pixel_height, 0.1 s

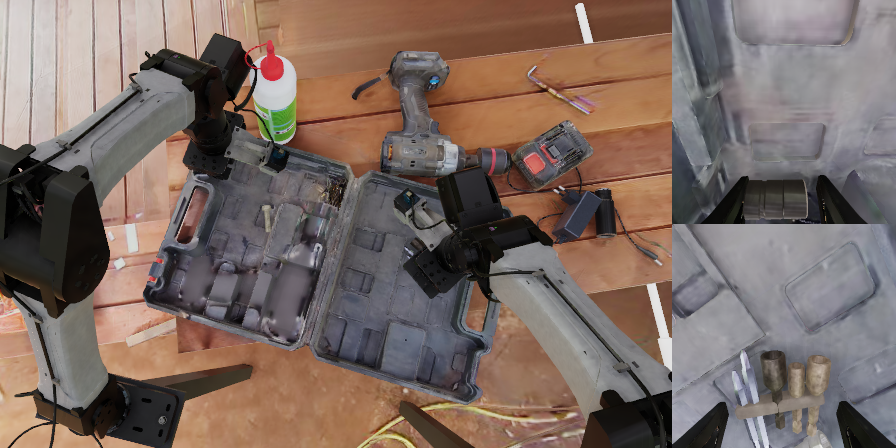R 161 747 140, -11 99 13, 76 0 65, 79. L -189 746 304, -6 100 -1, -27 -3 -96, 49. Camera 769, 0 97 25, 100 0 0

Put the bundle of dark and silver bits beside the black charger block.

R435257023500500500501 L223161022502499501500
